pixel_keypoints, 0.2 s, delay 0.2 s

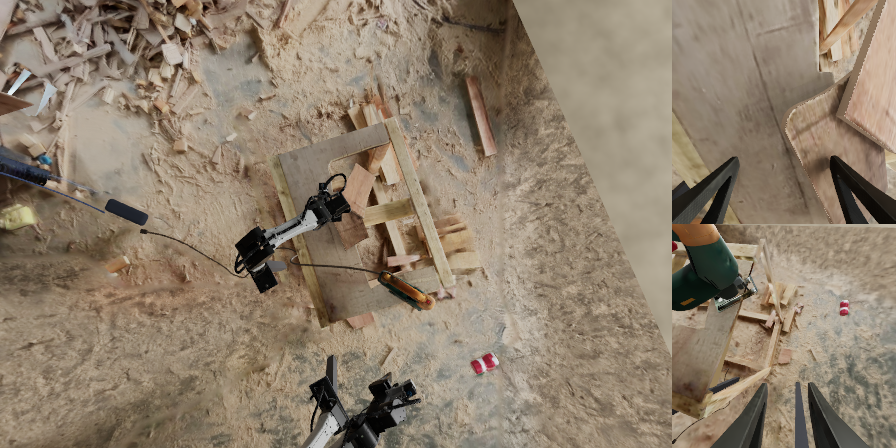R 192 533 1207, 46 -29 84, 53 85 0, 40. L -48 -48 1403, -1 -10 99, 100 -3 0, 90. Camera 2164, 0 -12 -99

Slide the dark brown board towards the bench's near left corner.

R544770500550719500562746500 L484488499499485502468486497
